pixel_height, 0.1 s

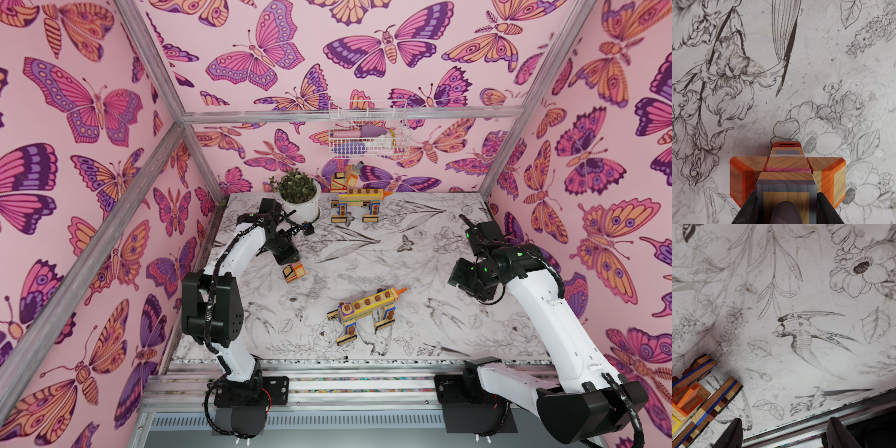R 322 701 337, -5 97 25, 87 17 -47, 48. L -148 783 487, 34 92 19, 49 0 -87, 30. Camera 908, -1 79 62, 100 2 0

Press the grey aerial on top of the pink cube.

R460286207500500500501 L294255132501499500470
